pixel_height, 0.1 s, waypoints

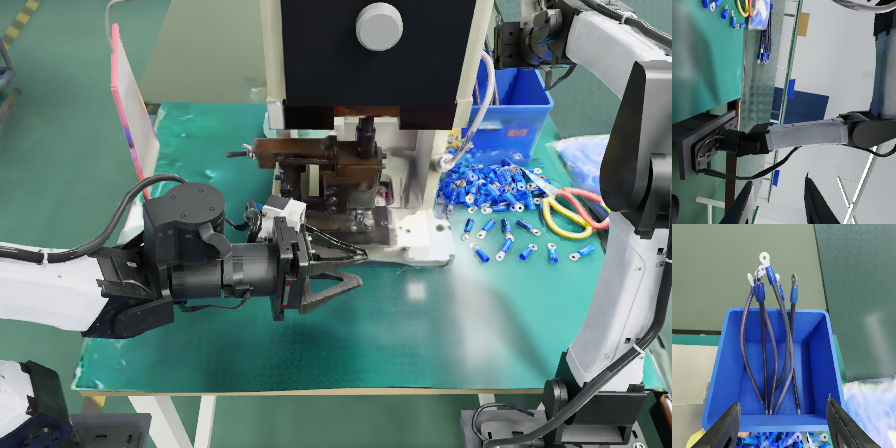R 295 480 803, 1 61 79, 100 -5 3, 60. L 27 500 385, 97 15 17, 13 -98 15, 34. Camera 708, 1 74 67, 100 -2 0

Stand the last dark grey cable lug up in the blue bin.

R525031266507500505501 L353268209499500500501
